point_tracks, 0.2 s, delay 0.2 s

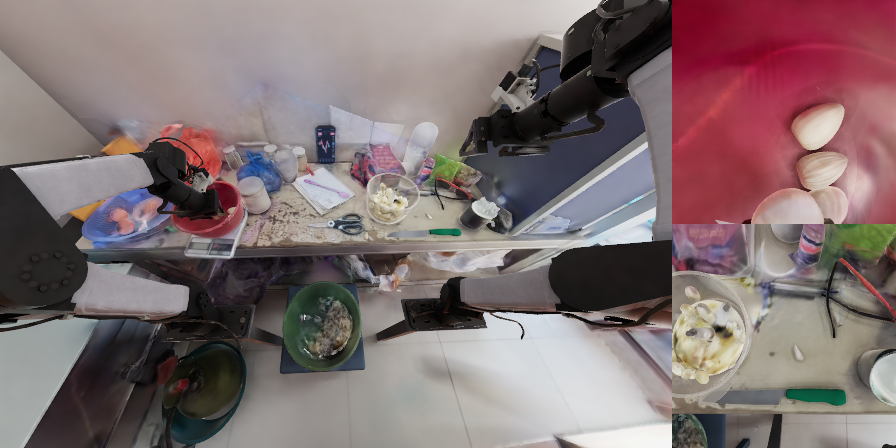R 334 -164 421, -4 8 100, 100 0 4, 92. L -374 -32 591, 4 29 96, 98 -20 2, 29. Camera 555, 2 -58 -82
0: (546.9, 115.4, 0.302)
1: (460.6, 150.4, 0.419)
2: (508.8, 151.0, 0.424)
10: (186.7, 197.6, 0.477)
11: (224.9, 212.3, 0.592)
12: (209.4, 215.4, 0.591)

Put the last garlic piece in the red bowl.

0: (546.9, 115.4, 0.302)
1: (460.6, 150.4, 0.419)
2: (508.8, 151.0, 0.423)
10: (190.0, 199.9, 0.492)
11: (226.6, 212.7, 0.607)
12: (213.7, 215.6, 0.607)
